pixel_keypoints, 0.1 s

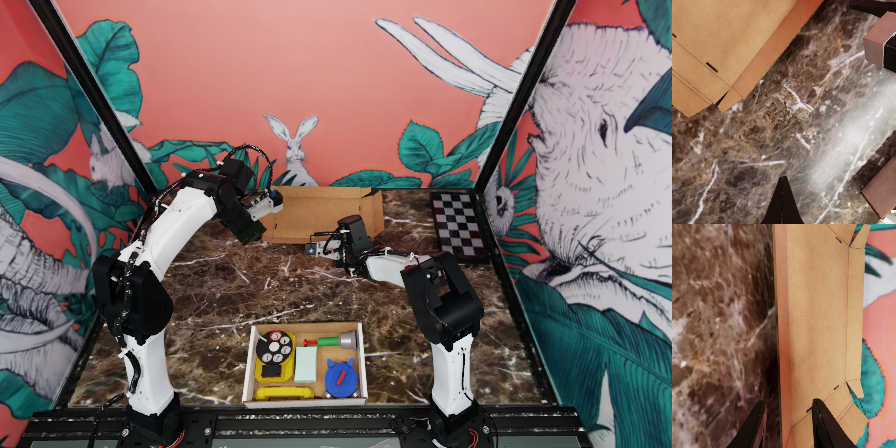R 3 59 999, -32 -12 94, 5 -99 -11, 30. L -204 35 884, 23 45 87, 64 61 -48, 0. Camera 870, 0 -64 -77

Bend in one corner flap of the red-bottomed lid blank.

R515551521501552518500527520 L400485493425521494421513494
